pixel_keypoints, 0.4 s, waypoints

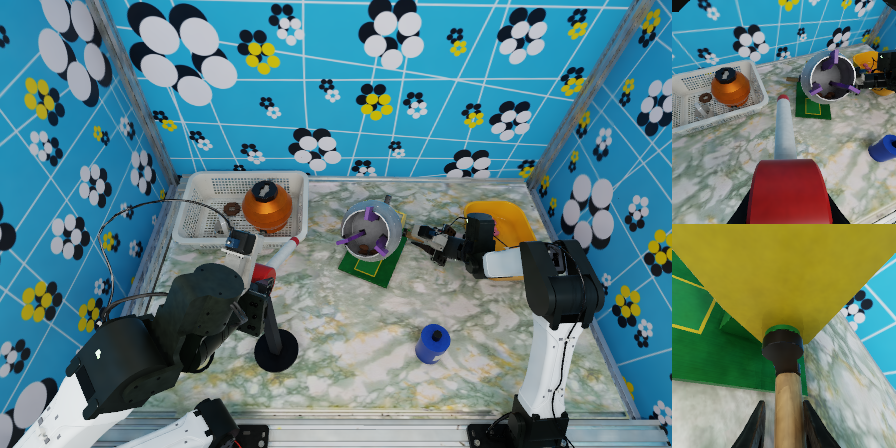R 225 41 1042, -72 -20 67, 37 -92 13, 28. L -125 92 606, 29 -29 91, 94 26 -22, 38. Camera 876, 2 -62 -78

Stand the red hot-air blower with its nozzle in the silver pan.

R621537500579532501583512499 L439649492482583486471577474
